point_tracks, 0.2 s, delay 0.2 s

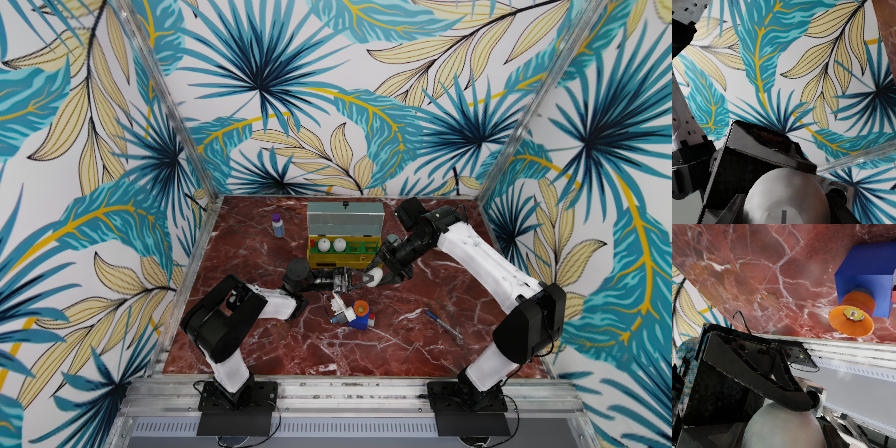R 99 137 736, -68 60 42, 68 73 6, 44. L 87 143 736, 99 -6 -9, 10 17 98, 44. Camera 889, 1 -62 -78
0: (409.5, 250.3, 0.686)
1: (365.3, 267.4, 0.734)
2: (381.6, 284.7, 0.738)
10: (324.0, 280.6, 0.747)
11: (369.0, 278.3, 0.767)
12: (369.4, 278.8, 0.705)

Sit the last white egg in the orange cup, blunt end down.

0: (409.4, 250.4, 0.686)
1: (365.7, 267.9, 0.735)
2: (381.2, 284.3, 0.738)
10: (324.0, 280.7, 0.747)
11: (368.9, 278.3, 0.775)
12: (369.4, 278.9, 0.698)
